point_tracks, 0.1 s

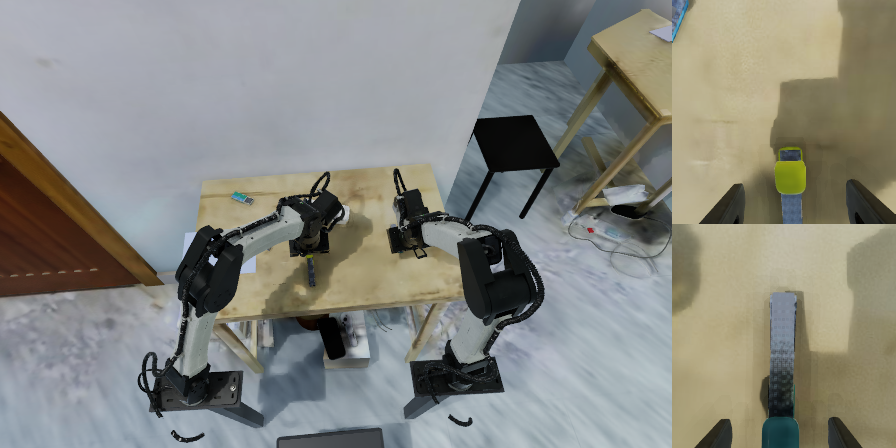R 188 49 1059, -6 18 98, 98 -18 10, 53. L -75 70 1037, -4 33 94, 99 -8 8, 58. Camera 959, -2 -55 -84
0: (412.6, 235.0, 0.941)
1: (389.1, 243.5, 1.055)
2: (413.6, 238.8, 1.062)
10: (308.4, 236.1, 0.924)
11: (323.2, 247.7, 1.040)
12: (295.7, 250.1, 1.034)

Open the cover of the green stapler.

0: (412.9, 236.9, 0.945)
1: (389.4, 245.2, 1.059)
2: (414.1, 240.5, 1.066)
10: (306.4, 230.9, 0.892)
11: (322.5, 242.3, 1.009)
12: (294.2, 245.3, 1.004)
